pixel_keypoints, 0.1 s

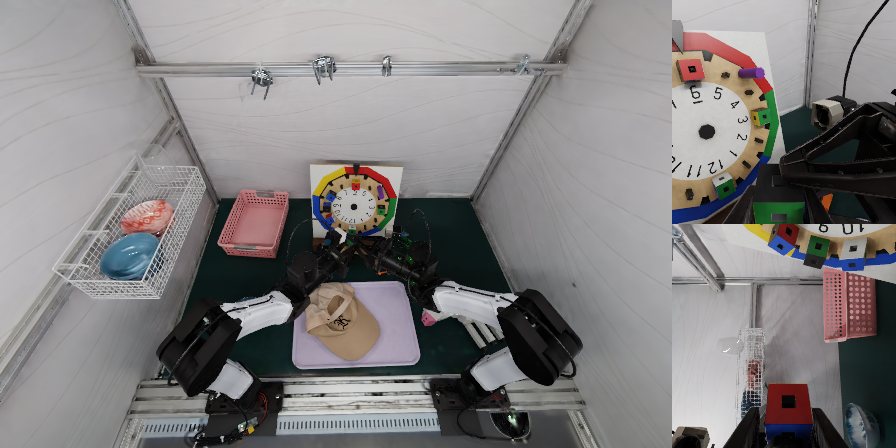R 63 54 786, -83 -43 37, 1 64 77, 35. L 44 56 787, 69 -56 46, 72 53 -45, 25. Camera 881, 0 -64 -77

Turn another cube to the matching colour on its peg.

R559558500522521504521535496 L486568500520533503510523497
